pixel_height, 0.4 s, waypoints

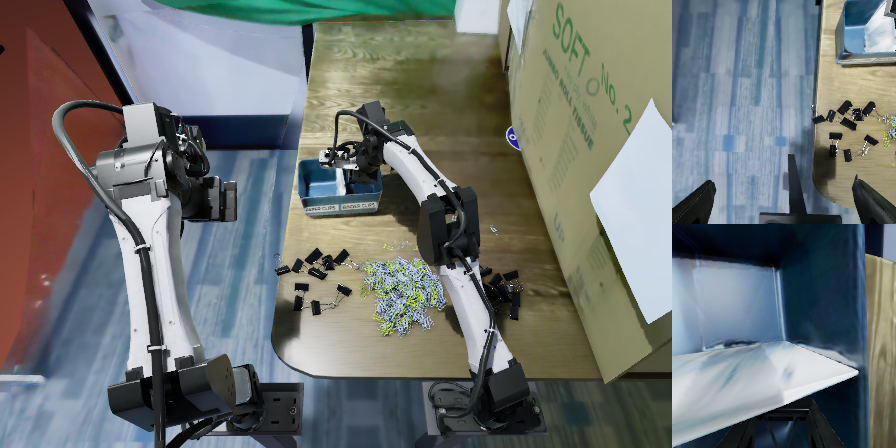R 25 795 711, -37 86 35, 2 -37 93, 32. L -237 544 416, -3 88 48, 100 2 3, 92. Camera 866, -2 82 57, 100 2 0

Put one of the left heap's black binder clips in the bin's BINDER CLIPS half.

R353181046496499498496 L203208321
